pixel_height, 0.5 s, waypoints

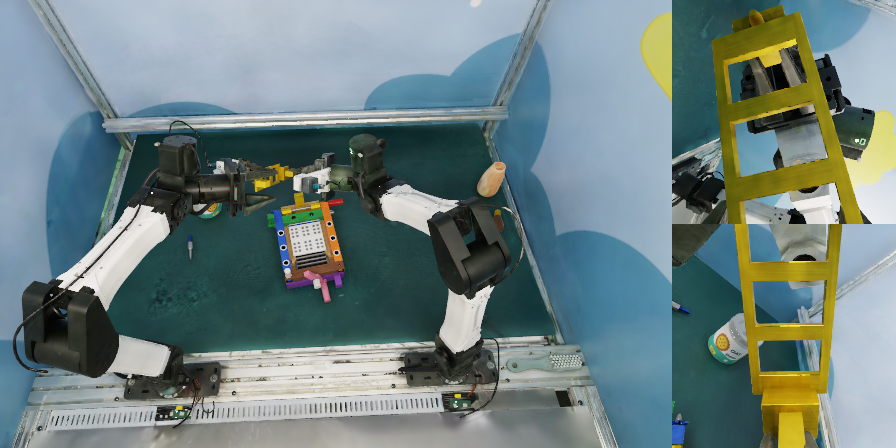R -93 712 588, -95 18 25, 3 -76 65, 12. L -135 658 512, 90 30 30, 15 -89 43, 54. Camera 946, 0 84 54, 100 0 0

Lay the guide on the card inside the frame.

R305188150453530441488 L268216258503497530499
